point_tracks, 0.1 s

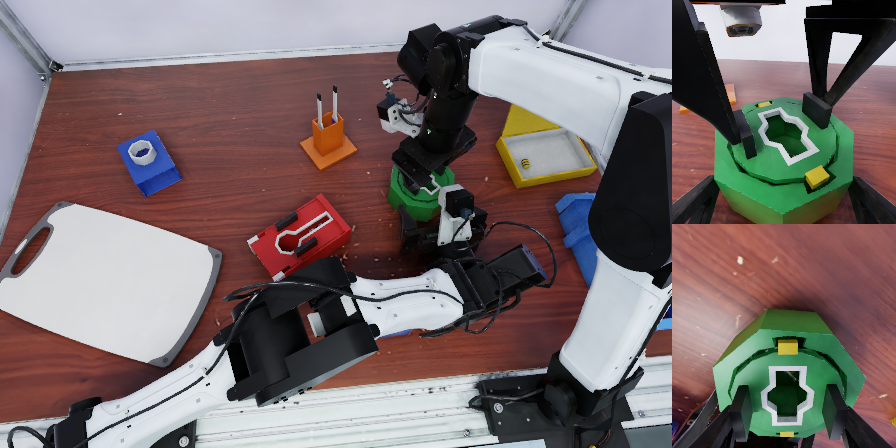R 151 -87 650, 1 45 90, 76 -59 29, 68. L 162 -30 664, -21 -78 59, 98 -19 9, 94. Camera 617, 0 -44 -90
0: (443.0, 124.5, 0.543)
1: (407.2, 187.3, 0.638)
2: (443.4, 158.6, 0.663)
10: (457.7, 265.8, 0.593)
11: (461.5, 200.6, 0.669)
12: (398.1, 213.2, 0.659)

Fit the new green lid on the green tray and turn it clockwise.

0: (442.2, 126.2, 0.545)
1: (408.9, 186.6, 0.642)
2: (440.7, 161.1, 0.664)
10: (457.7, 265.7, 0.593)
11: (462.0, 200.5, 0.669)
12: (397.8, 213.2, 0.659)
